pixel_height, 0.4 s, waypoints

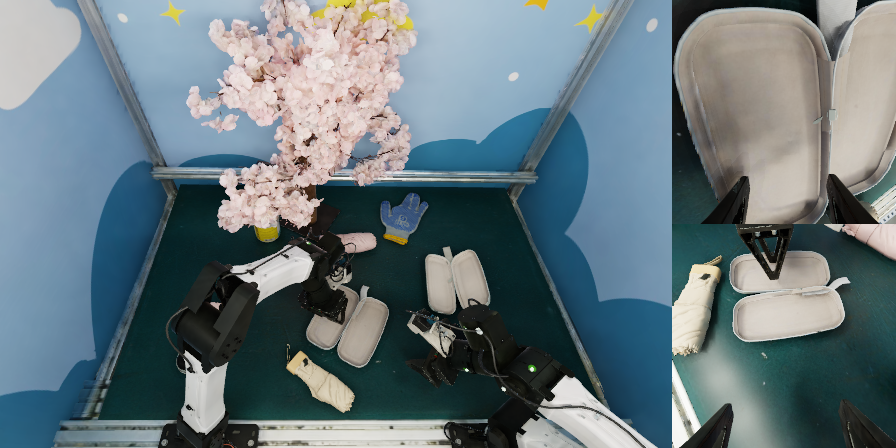R 203 772 285, -58 72 38, 55 0 84, 78. L 13 849 393, 29 95 -13, 80 -32 -51, 55. Camera 891, 2 78 63, 100 -3 0

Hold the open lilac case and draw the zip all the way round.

R402341103500501501501 L329309050500503464475
